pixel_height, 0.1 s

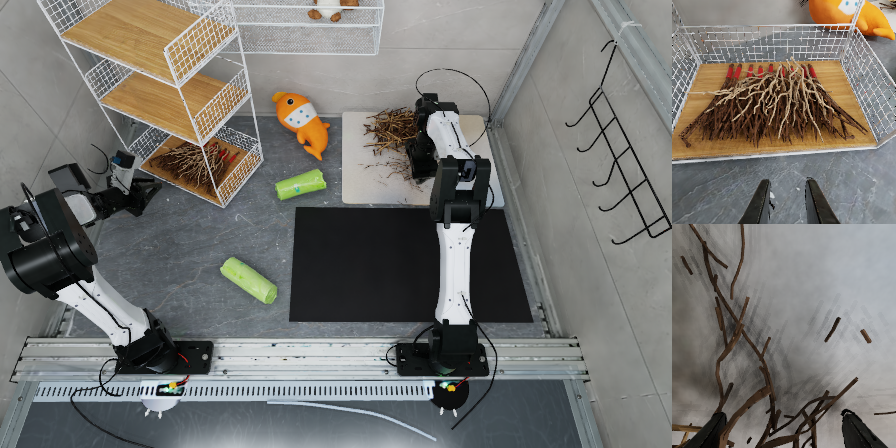R 253 868 695, 1 99 11, 12 11 -99, 70. L -438 790 575, 49 45 75, 84 -2 -54, 23. Camera 891, 2 86 51, 100 -3 0

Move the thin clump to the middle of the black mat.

R416170023501500501499 L154184102500500500501
